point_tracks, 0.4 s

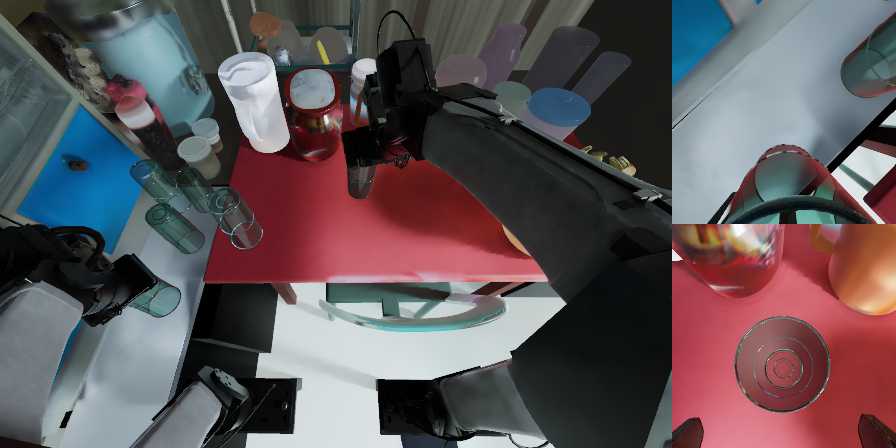R 73 -149 511, -15 -13 98, 97 -22 12, 92. L -389 118 482, -33 16 93, 69 -63 35, 55. Camera 553, -1 -50 -86
0: (393.9, 139.1, 0.393)
1: (345.5, 156.1, 0.504)
2: (397.7, 145.9, 0.517)
10: (99.5, 291.4, 0.370)
11: (152.2, 271.9, 0.495)
12: (114.2, 299.8, 0.469)

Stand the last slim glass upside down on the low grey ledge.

0: (393.9, 139.6, 0.394)
1: (345.5, 156.7, 0.505)
2: (397.7, 146.6, 0.518)
10: (99.8, 291.8, 0.371)
11: (142.2, 279.5, 0.489)
12: (124.4, 292.5, 0.476)
